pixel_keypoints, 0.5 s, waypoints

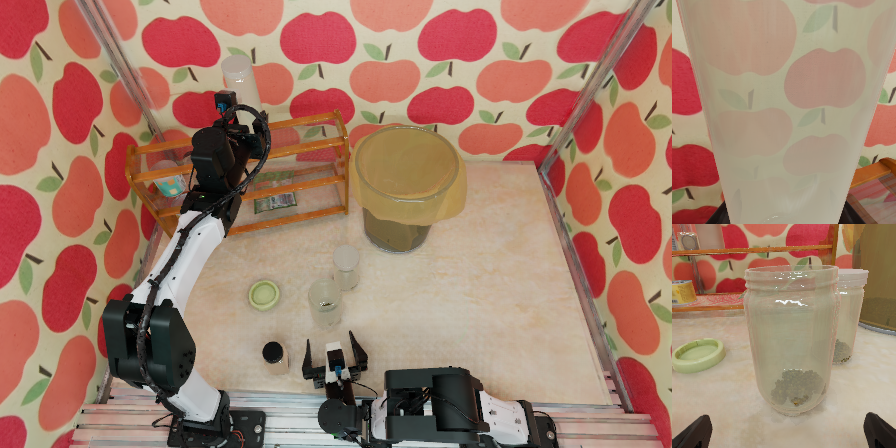R -13 265 863, -19 -78 59, 98 -16 11, 95. L -180 -224 798, 15 -82 55, 99 11 -10, 54. Camera 919, -2 -57 -82

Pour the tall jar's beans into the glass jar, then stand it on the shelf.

R504756501468679503521666499 L398405504428346508403342506
